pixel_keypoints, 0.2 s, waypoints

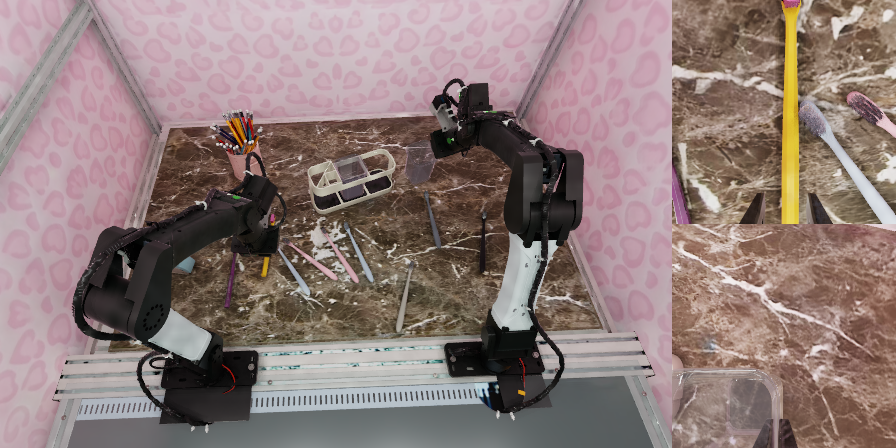R 264 -208 1001, -26 -3 97, 92 -30 24, 3. L -177 64 914, 3 36 93, 100 3 -4, 23. Camera 847, -2 -53 -85

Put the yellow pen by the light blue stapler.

R624372497592389496605383500 L418514514439538512418536512
